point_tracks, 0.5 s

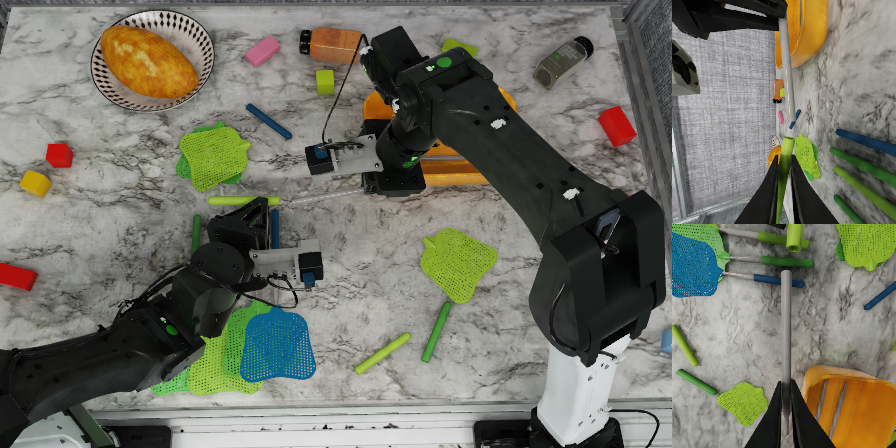R 47 -54 799, -31 39 86, -19 -92 35, 8. L -102 -21 786, 29 -71 64, 0 67 75, 12. Camera 850, 2 -36 -93
0: (405.8, 140.5, 0.696)
1: (371.9, 194.4, 0.794)
2: (367.7, 176.2, 0.804)
10: (224.6, 276.2, 0.710)
11: (262.2, 216.4, 0.798)
12: (260.0, 200.5, 0.774)

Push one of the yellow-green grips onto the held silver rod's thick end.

0: (408.6, 133.7, 0.678)
1: (369.5, 184.1, 0.778)
2: (366.6, 170.8, 0.784)
10: (224.2, 273.1, 0.702)
11: (263.0, 209.1, 0.784)
12: (260.1, 195.4, 0.763)
